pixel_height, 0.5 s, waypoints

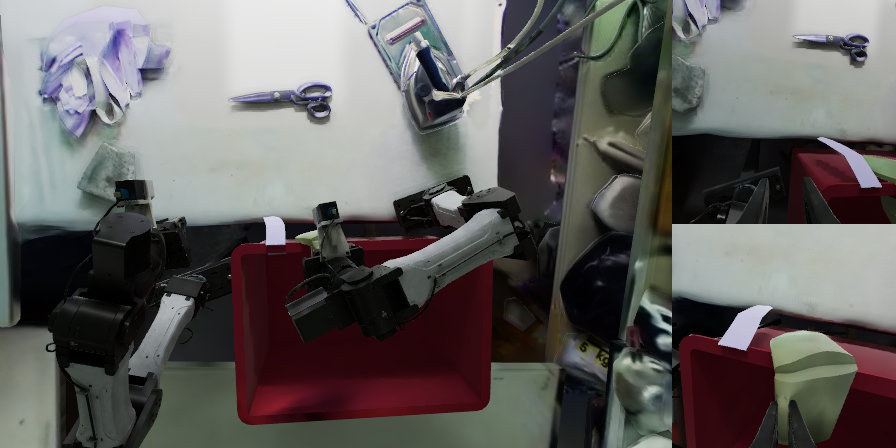R 29 742 -128, -27 95 16, 96 24 15, 9. L -219 708 -68, 9 91 40, 98 -15 10, 26. Camera 1017, 8 99 -10, 100 -8 0

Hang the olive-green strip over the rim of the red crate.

R320253239513506492491 L174224309
